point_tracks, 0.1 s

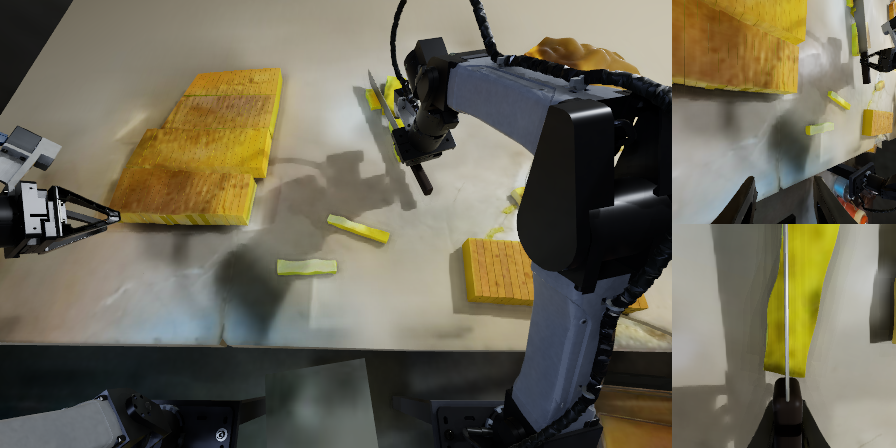R 155 -130 651, 0 25 97, 96 -28 7, 16. L -314 -3 432, 57 -1 82, 79 -28 -55, 42. Camera 557, -1 -45 -89
0: (429.3, 128.2, 0.535)
1: (404.1, 162.3, 0.650)
2: (420.8, 157.6, 0.652)
10: (-31.6, 221.9, 0.333)
11: (112.3, 214.6, 0.415)
12: (94.7, 227.8, 0.448)

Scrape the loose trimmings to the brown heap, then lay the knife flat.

0: (430.6, 124.9, 0.524)
1: (406.1, 156.6, 0.641)
2: (415.5, 154.2, 0.643)
10: (-31.7, 221.9, 0.333)
11: (112.3, 214.6, 0.414)
12: (94.6, 227.8, 0.449)
